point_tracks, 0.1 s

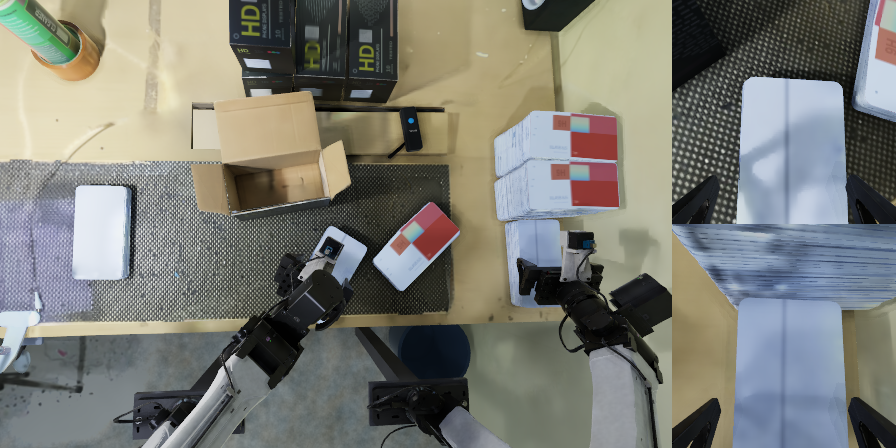R 421 79 730, 1 -46 89, 100 -2 -2, 94. L -26 92 708, 27 -35 90, 87 49 -7, 93. Camera 769, 9 -9 -99
0: (580.1, 302.0, 0.623)
1: (516.5, 263.5, 0.731)
2: (573.4, 262.6, 0.729)
10: (300.4, 304.5, 0.600)
11: (347.8, 285.7, 0.703)
12: (297.7, 256.6, 0.712)

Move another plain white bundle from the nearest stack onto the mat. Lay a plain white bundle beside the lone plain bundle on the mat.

0: (575.1, 299.6, 0.639)
1: (511.5, 263.7, 0.746)
2: (566.2, 262.6, 0.749)
10: (303.7, 301.7, 0.617)
11: (348.1, 285.8, 0.724)
12: (298.8, 257.1, 0.731)
